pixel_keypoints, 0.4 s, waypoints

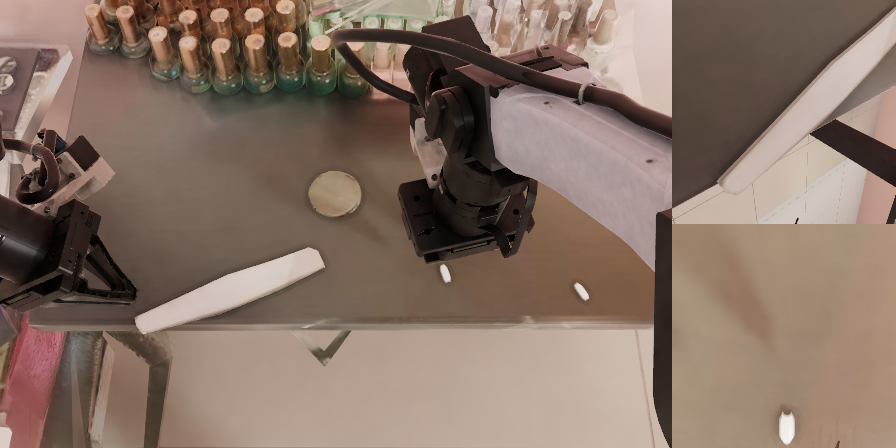R 104 22 742, -3 42 91, 97 -22 14, 33. L -187 59 697, 64 42 64, 77 -30 -57, 2. Camera 703, 2 -47 -88

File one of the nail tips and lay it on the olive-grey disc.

R634461528581556524640537524 L161514503295591503283599500
